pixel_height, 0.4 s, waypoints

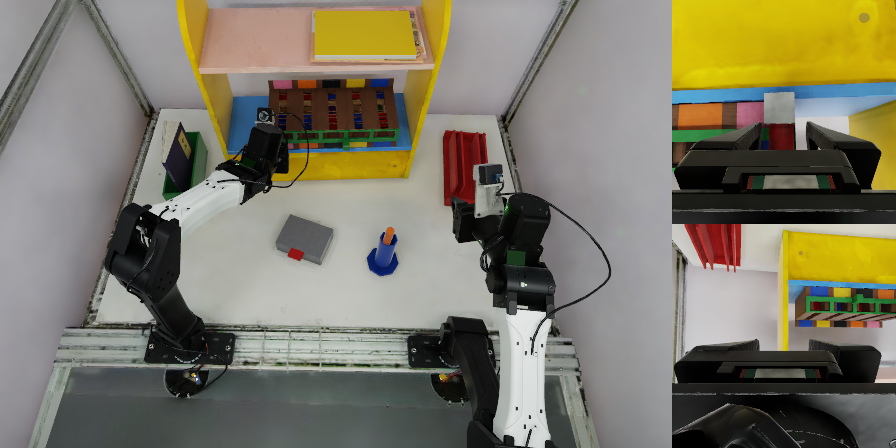R 267 660 427, -14 42 90, -99 0 -15, 47. L -151 782 655, 2 55 84, -100 -2 3, 41. Camera 969, 1 87 49, 100 -1 0

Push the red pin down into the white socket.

R467200309500500500501 L258154229507493478501
